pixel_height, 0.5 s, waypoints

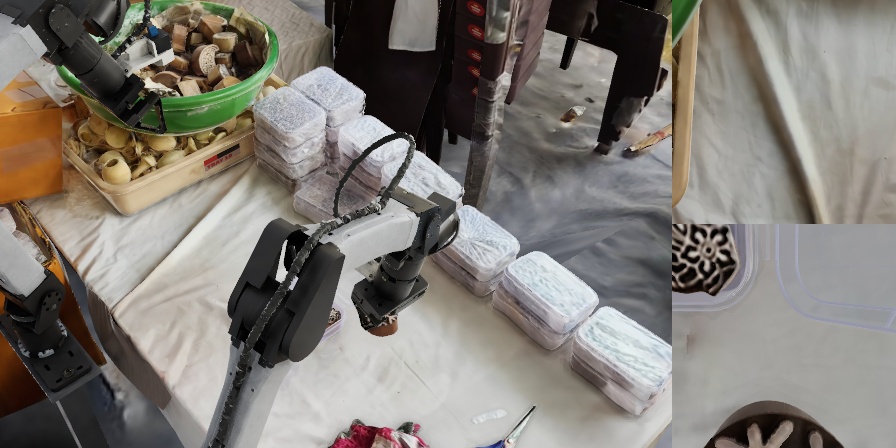R 69 840 688, -16 98 15, 76 3 64, 54. L -309 615 912, 34 89 32, 70 -1 -72, 93. Camera 917, 0 68 73, 100 0 0

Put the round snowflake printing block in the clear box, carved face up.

R311280094484503482459 L143115302
